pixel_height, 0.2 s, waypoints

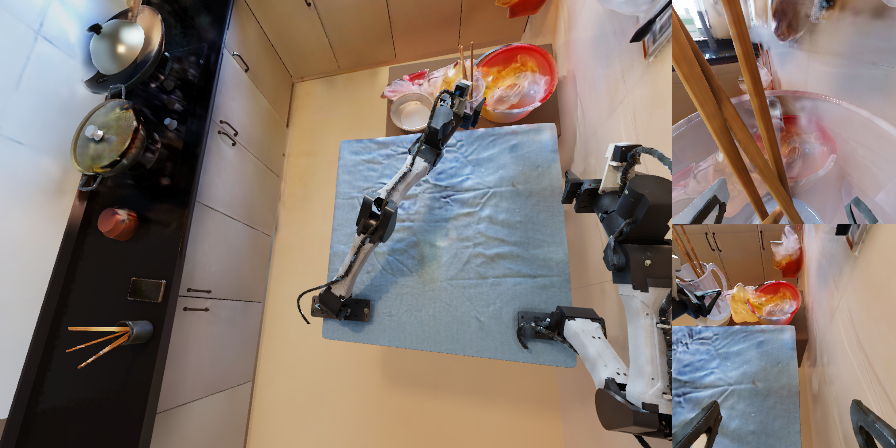R 341 753 288, 7 51 85, 100 0 -9, 92. L 146 906 639, 60 13 79, 80 0 -60, 81. Camera 1060, -28 92 28, 96 29 0

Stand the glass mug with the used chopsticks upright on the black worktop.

R595174307500500500501 L433084166499480500459
